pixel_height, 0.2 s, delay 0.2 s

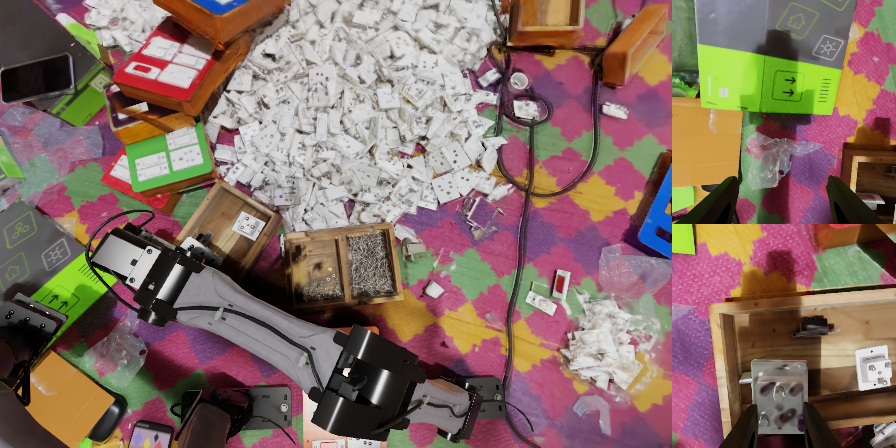R -254 659 88, -27 94 22, 57 -2 82, 33. L -440 568 -17, -36 91 19, 47 0 88, 65. Camera 769, 0 97 25, 100 0 0

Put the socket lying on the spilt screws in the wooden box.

R187272058499492502467 L034333202500500500499
